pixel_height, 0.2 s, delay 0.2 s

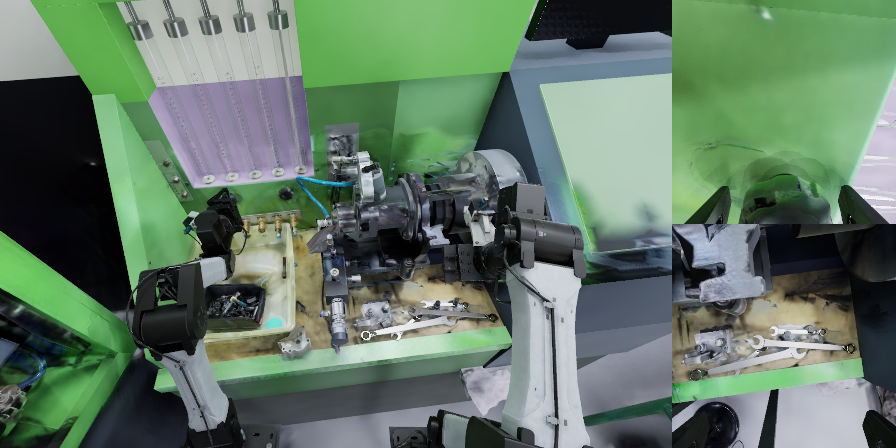R 254 525 332, 1 90 44, 100 0 -2, 95. L -338 616 640, -9 2 100, -8 -100 1, 67. Camera 830, -2 75 66, 100 3 0

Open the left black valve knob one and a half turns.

R470268306 L229200216500499498499
